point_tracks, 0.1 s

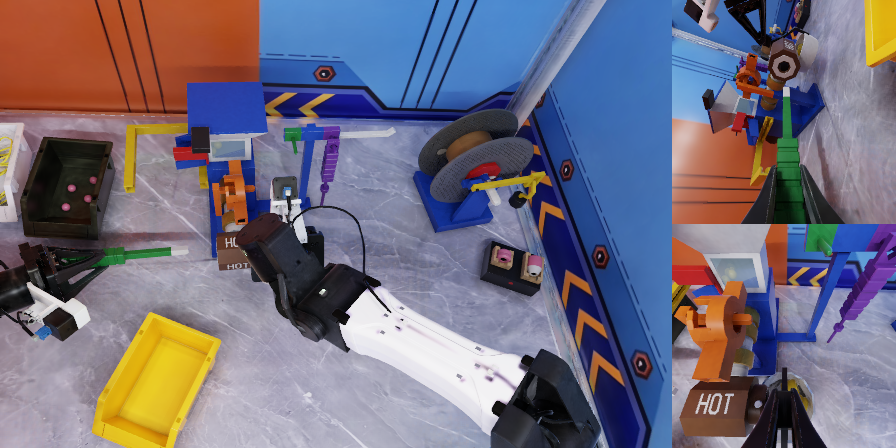R -85 11 768, -22 -41 88, 98 -8 20, 12. L -362 56 762, 81 -32 50, -8 77 63, 20. Camera 847, 14 -50 -85
0: (291.2, 270.1, 0.662)
1: (269.9, 232.3, 0.765)
2: (290.7, 230.6, 0.771)
10: (8.1, 291.4, 0.702)
11: (100.4, 270.3, 0.774)
12: (94.8, 251.3, 0.749)

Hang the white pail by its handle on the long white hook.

0: (291.3, 270.2, 0.662)
1: (273.9, 232.1, 0.766)
2: (286.9, 231.1, 0.770)
10: (5.6, 294.8, 0.698)
11: (98.5, 271.7, 0.763)
12: (94.4, 258.5, 0.746)
